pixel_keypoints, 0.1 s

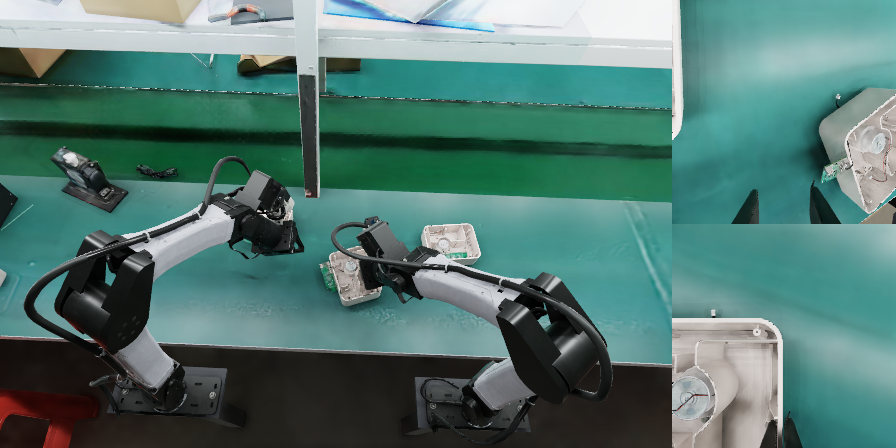R 90 103 913, -14 6 99, 96 -24 15, 3. L -95 57 902, 48 34 81, 88 -12 -46, 28. Camera 884, 1 -51 -86

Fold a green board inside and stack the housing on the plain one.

R555567496537563497544560496 L426532485473551475455555484
